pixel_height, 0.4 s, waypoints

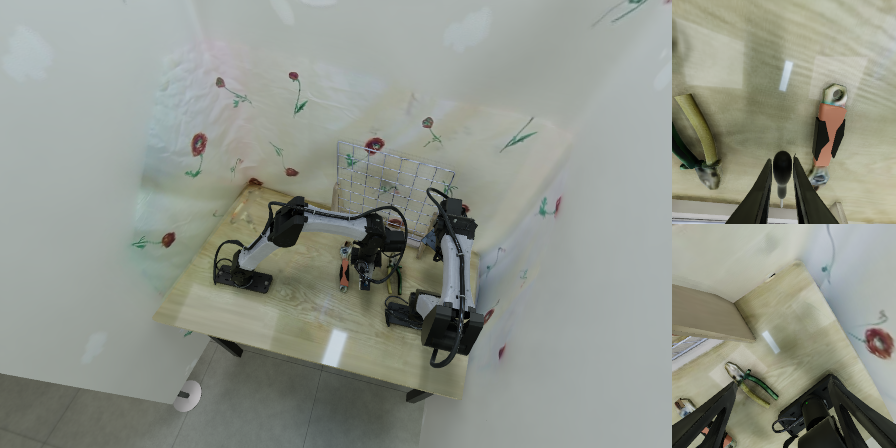R 344 815 466, 28 94 21, 59 1 -81, 91. L 96 933 474, -6 100 -2, -100 -6 8, 19. Camera 989, 0 81 58, 100 0 0

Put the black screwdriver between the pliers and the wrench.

R444255174500499500501 L368277016502517495481
